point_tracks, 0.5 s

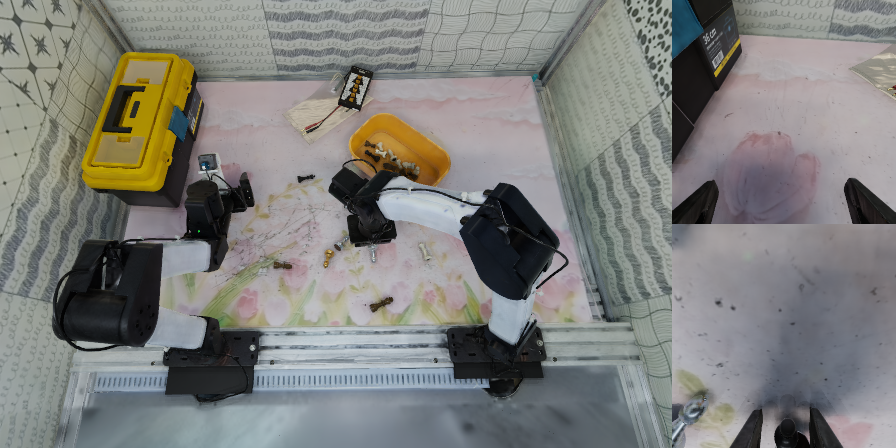R 80 37 867, 3 37 93, 99 -12 2, 30. L -262 -105 862, -8 -67 74, 100 -10 2, 84. Camera 838, -2 -36 -93
0: (372.9, 220.5, 0.756)
1: (359.1, 240.8, 0.867)
2: (379.8, 238.3, 0.868)
10: (217.8, 212.4, 0.774)
11: (247.8, 177.7, 0.863)
12: (204.1, 181.8, 0.861)

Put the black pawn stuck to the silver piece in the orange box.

0: (372.8, 217.6, 0.749)
1: (365.2, 237.7, 0.860)
2: (373.5, 236.7, 0.860)
10: (217.8, 212.4, 0.774)
11: (247.8, 177.6, 0.863)
12: (204.0, 181.7, 0.861)
